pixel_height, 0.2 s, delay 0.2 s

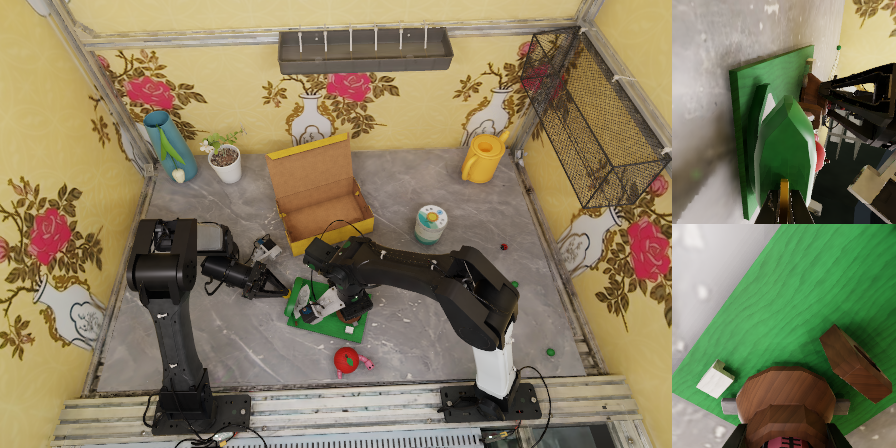R 16 876 340, 0 100 0, -44 0 90, 39. L -145 875 379, 91 34 -24, 33 -94 -8, 4. Camera 919, -1 84 55, 100 2 0

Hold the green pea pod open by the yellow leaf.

R355310037499501498489 L283292044500500500496
